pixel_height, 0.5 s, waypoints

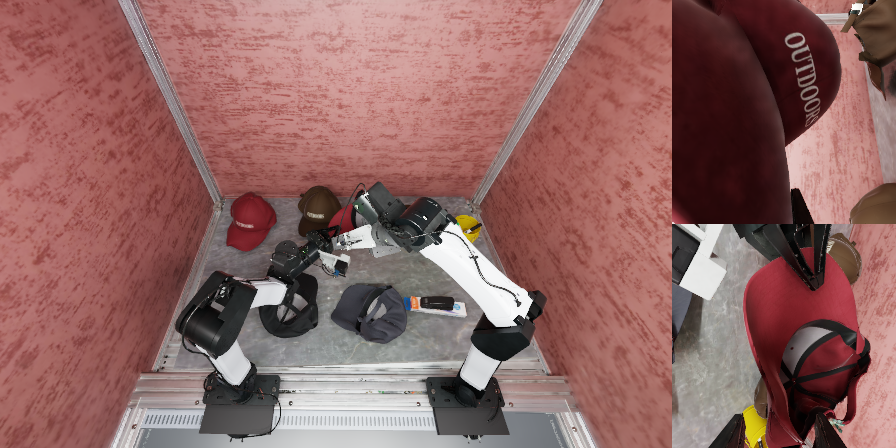R 102 557 423, -12 80 58, -24 -59 77, 38. L 13 647 503, 73 -11 67, 8 99 7, 8. Camera 890, 1 77 63, 100 -1 0

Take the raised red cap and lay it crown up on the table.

R371250261459524512501 L314235237468491474492
